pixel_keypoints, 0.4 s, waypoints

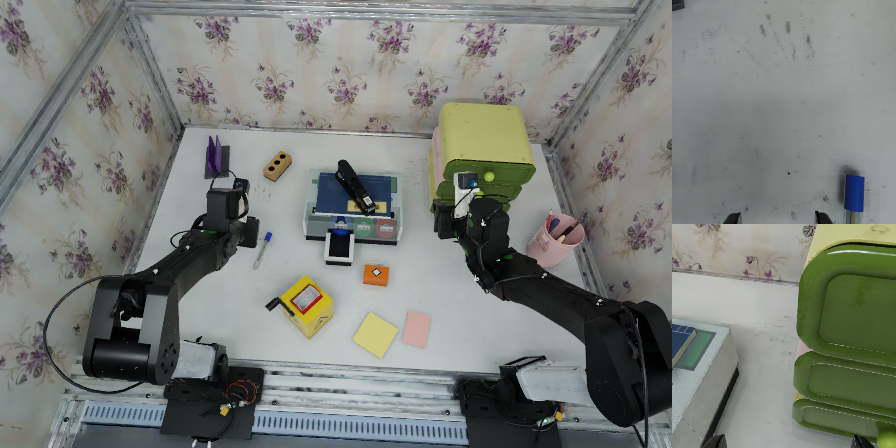R 255 -48 894, -13 -57 81, 99 -12 7, 56. L -222 1 956, 2 -17 99, 99 15 1, 33. Camera 885, 1 -54 -84

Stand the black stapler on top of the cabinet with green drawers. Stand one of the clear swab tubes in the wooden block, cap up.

R594473461553463477581448485 L399513468424532467406525474
